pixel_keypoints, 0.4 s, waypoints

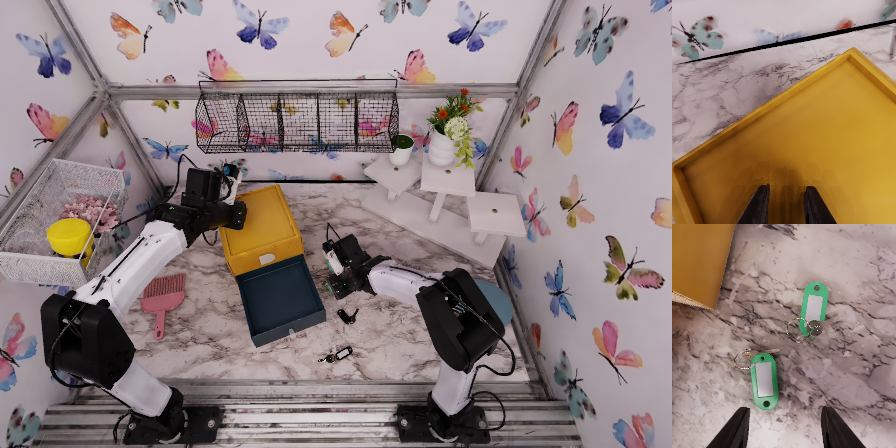R 12 164 948, -27 24 93, 82 -44 35, 45. L -251 -36 867, 18 -12 98, 97 20 -15, 21. Camera 893, 0 -62 -78

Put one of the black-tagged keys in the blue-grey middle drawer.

R524613447499632446519607455 L380497514409497515398493513
